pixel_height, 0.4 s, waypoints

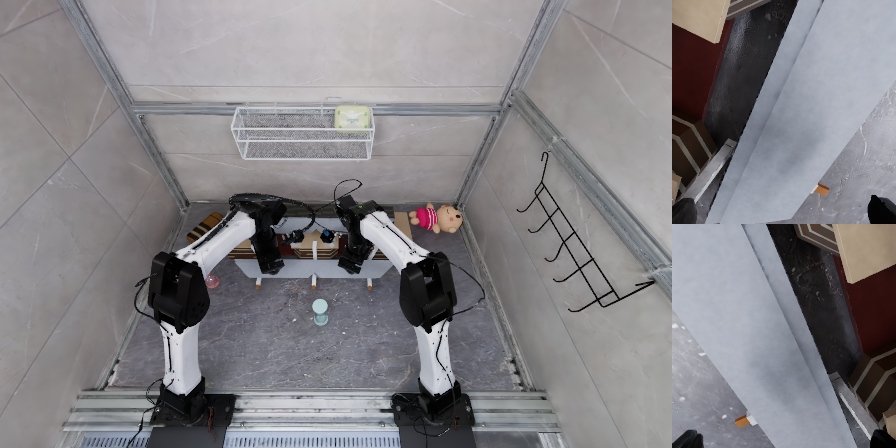R 69 772 517, 2 99 14, 40 -14 90, 89. L -205 774 518, -2 99 13, 39 13 -91, 89. Camera 888, 0 76 65, 100 0 0

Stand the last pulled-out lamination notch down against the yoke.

R356269060483500502501 L274268059484500498501
